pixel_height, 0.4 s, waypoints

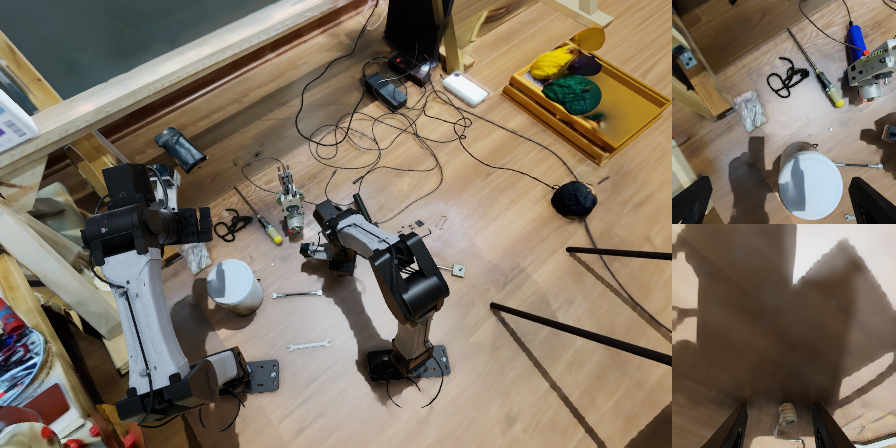R 11 940 358, 2 100 -1, 18 1 98, 46. L -317 648 336, -5 88 48, 100 1 9, 95. Camera 954, -1 89 46, 100 1 0

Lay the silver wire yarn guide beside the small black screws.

R343265015501499501491
